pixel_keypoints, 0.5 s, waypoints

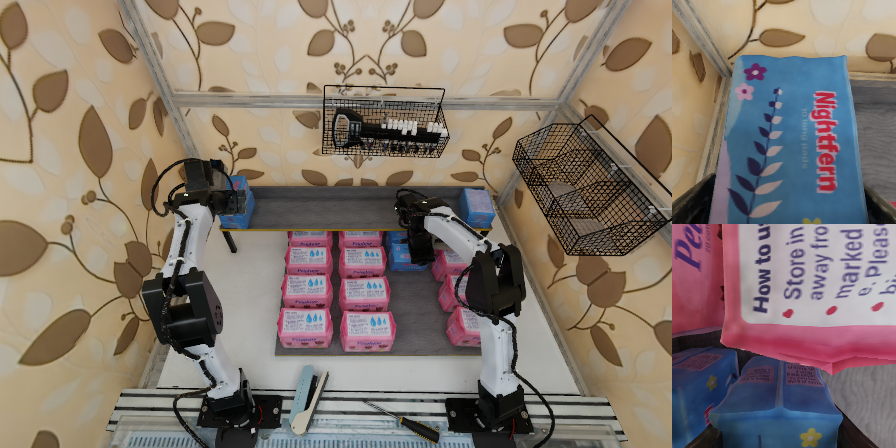R 271 99 960, 25 52 82, 0 85 -53, 57. L -320 -66 891, -3 -10 99, 100 -3 3, 92. Camera 882, 0 -64 -77

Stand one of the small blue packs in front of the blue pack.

R583519500583538489585554512 L380472506416469505375471506
